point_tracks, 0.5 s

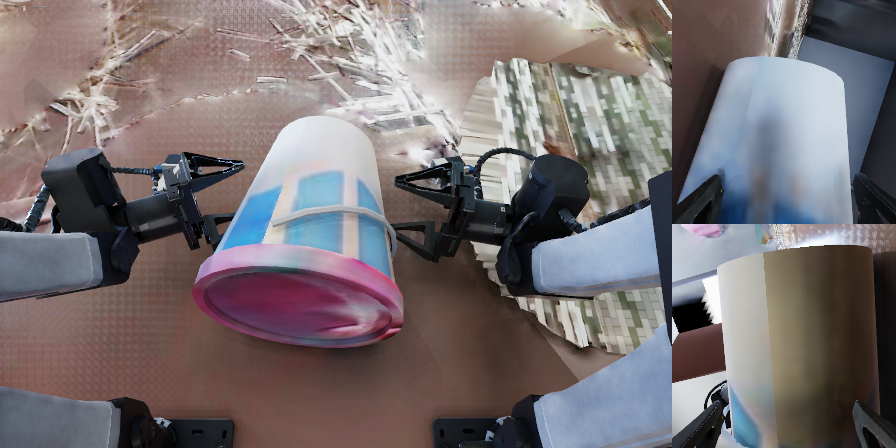R 85 -22 504, -98 -17 13, -1 64 77, 93. L -133 -42 517, 91 -30 30, 2 -68 -73, 93. Camera 555, 0 -43 -90
0: (488.1, 222.6, 0.489)
1: (404.5, 177.3, 0.461)
2: (392.8, 233.4, 0.547)
10: (151.5, 218.7, 0.481)
11: (234.1, 161.5, 0.475)
12: (247.9, 221.5, 0.558)

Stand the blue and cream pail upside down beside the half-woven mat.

0: (488.4, 222.6, 0.492)
1: (405.8, 175.3, 0.467)
2: (393.9, 231.1, 0.553)
10: (151.4, 217.4, 0.482)
11: (233.8, 160.3, 0.474)
12: (247.6, 219.0, 0.559)
